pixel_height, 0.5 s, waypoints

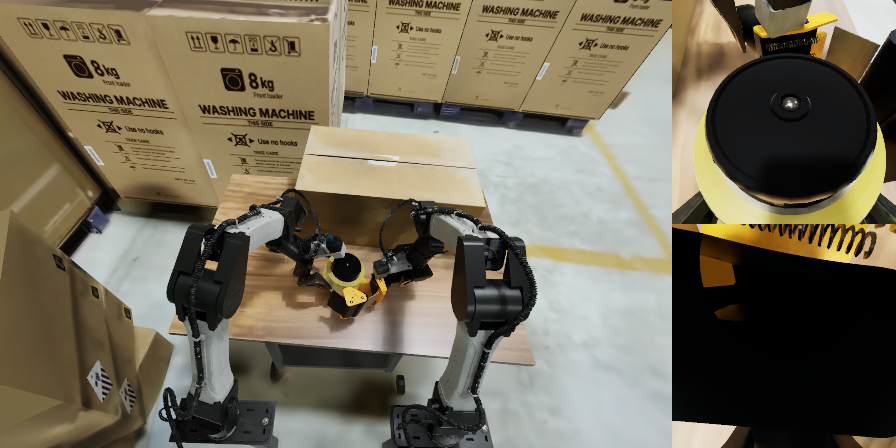R 190 766 422, -28 96 -6, -32 -3 95, 36. L 0 725 416, 73 66 -17, -18 -4 -98, 88. Camera 806, 2 78 62, 100 -2 0

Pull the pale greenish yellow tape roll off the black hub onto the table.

R400281032496502498464 L331270086493497502463
